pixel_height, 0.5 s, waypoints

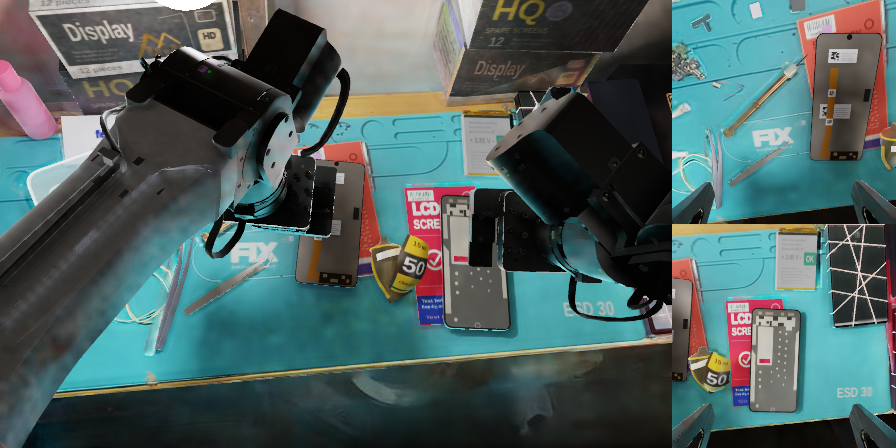R 207 498 185, 1 92 39, 100 -1 -1, 95. L -49 533 213, 0 99 16, 100 2 -8, 95. Camera 653, 5 94 35, 100 -5 0

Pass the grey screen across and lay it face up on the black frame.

R523222157503502499500 L307201087492502500495
